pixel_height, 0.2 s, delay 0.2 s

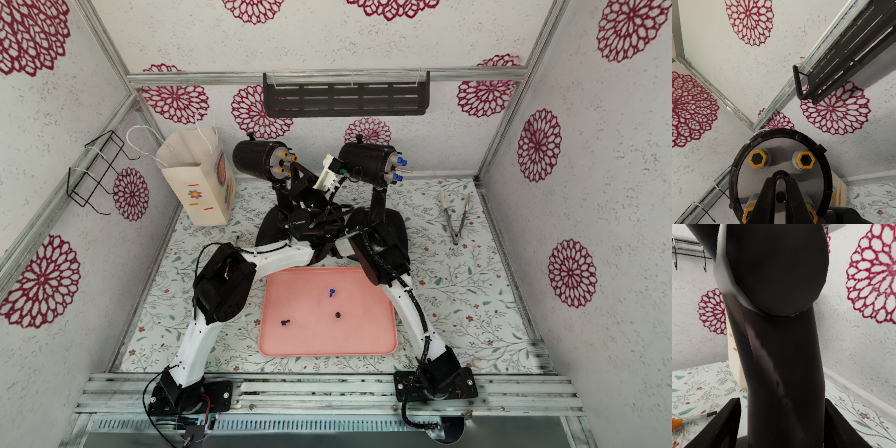R -185 755 674, -87 -18 47, 48 0 88, 55. L -119 562 618, -46 -28 84, 46 73 50, 7. Camera 894, -2 79 61, 100 3 0

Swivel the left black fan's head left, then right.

R283203137500499499458 L298167330489490513493
